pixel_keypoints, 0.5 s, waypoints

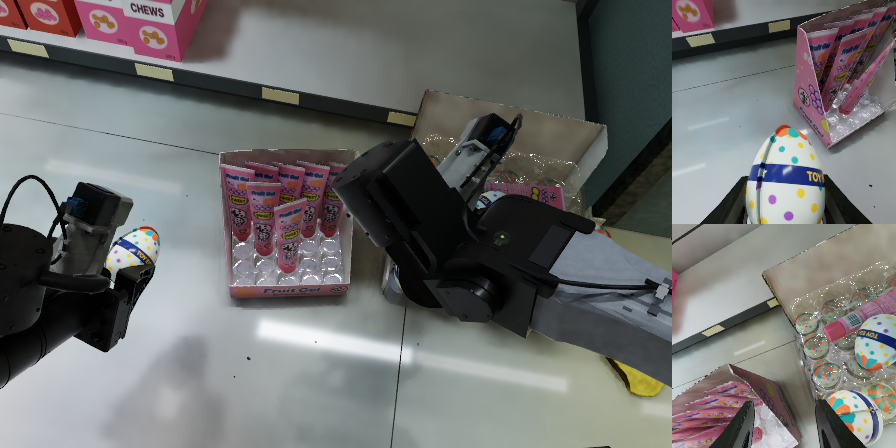R 87 -32 612, 6 -37 93, 83 54 16, 44. L -217 42 596, 29 -33 90, 90 41 -14, 49. Camera 700, 10 -51 -86

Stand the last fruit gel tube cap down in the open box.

R668405461618367486653447478 L205642500317579501266541499
